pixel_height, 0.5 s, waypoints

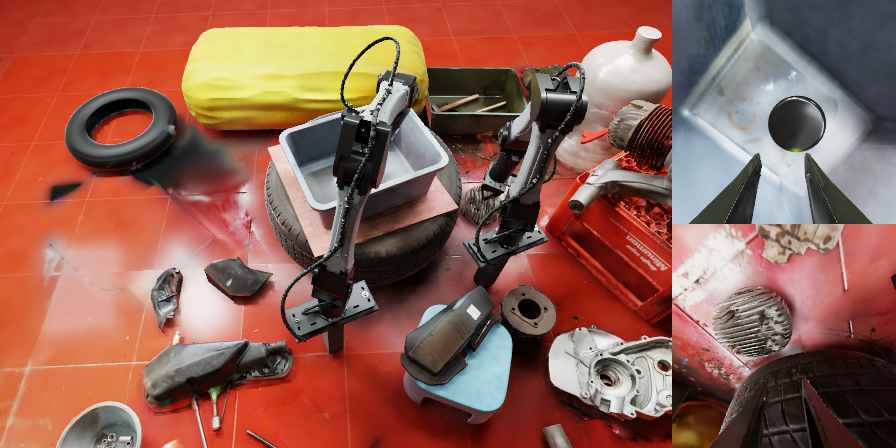R 454 1055 862, -12 99 5, -41 0 -91, 36. L 80 852 842, -31 94 14, 45 2 90, 45. Camera 1207, -1 82 58, 100 1 0

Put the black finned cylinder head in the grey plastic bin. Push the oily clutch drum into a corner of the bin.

R484198125500511501499 L370153353499500500501
